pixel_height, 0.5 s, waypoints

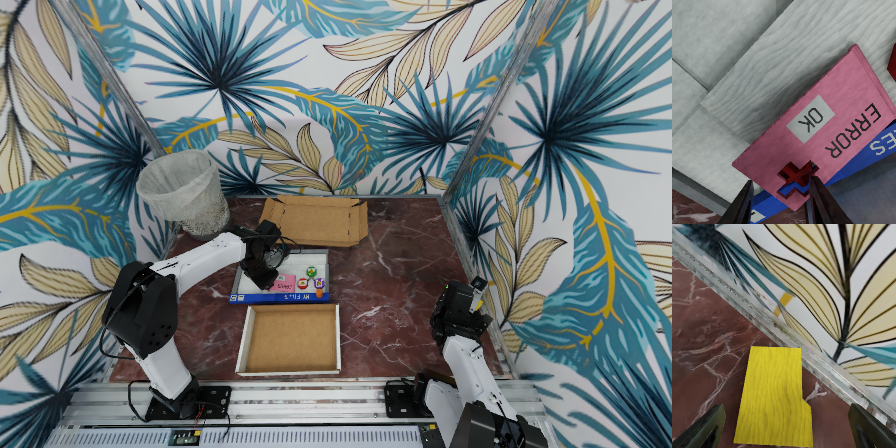R 405 721 265, 70 56 44, 63 -18 -76, 89. L -220 743 350, -1 100 1, 75 2 -66, 39. Camera 798, 1 78 62, 100 -1 0

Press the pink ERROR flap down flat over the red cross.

R469306078500500500501 L268283055499503500499
